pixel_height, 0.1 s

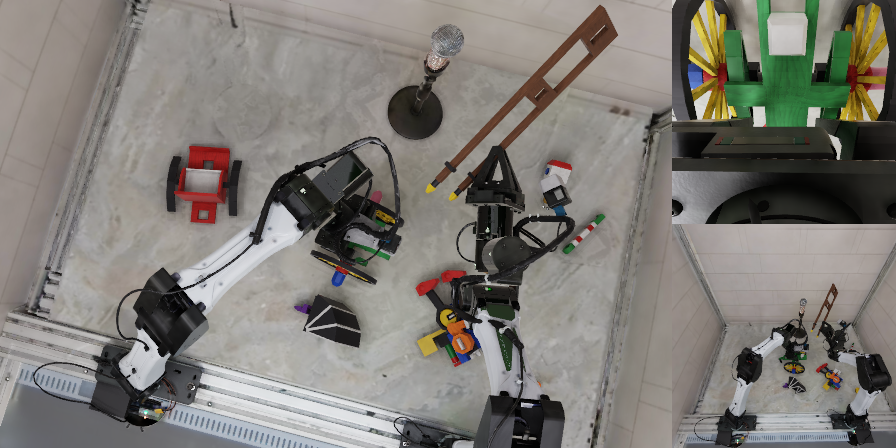R 269 890 234, 7 -5 100, -60 -80 0, 10. L 51 1018 108, 48 84 -25, 43 2 90, 54. Camera 1139, 0 99 13, 100 0 0

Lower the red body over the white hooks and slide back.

R498155249500500500490 L349227151500497500501
